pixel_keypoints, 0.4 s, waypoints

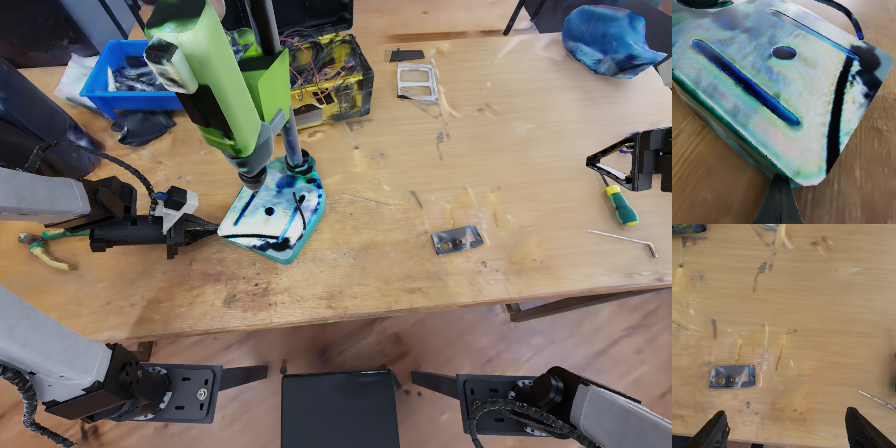R 371 -87 366, -13 -19 97, 98 -19 9, 75. L -251 11 592, 87 0 50, 29 82 -49, 0. Camera 557, -1 -43 -90

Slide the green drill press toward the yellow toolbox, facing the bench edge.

R897391500751409499819391501 L327542461397548457396536460
